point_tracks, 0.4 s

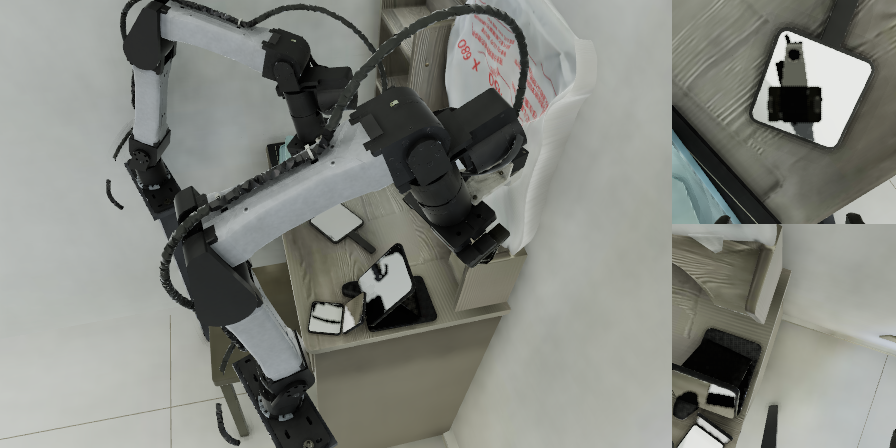R 171 12 684, 41 40 82, 53 63 -57, 93. L -27 -115 1033, 21 68 70, -42 71 -56, 49. Camera 832, 0 -66 -75
0: (441.2, 192.9, 0.586)
1: (435.6, 207.4, 0.717)
2: (491.7, 261.3, 0.652)
10: (307.9, 118.8, 0.948)
11: (315.0, 178.6, 1.013)
12: (329.8, 156.7, 1.052)

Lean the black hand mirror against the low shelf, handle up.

10: (334.7, 141.7, 0.949)
11: (333.3, 200.0, 1.014)
12: (353.3, 182.3, 1.046)
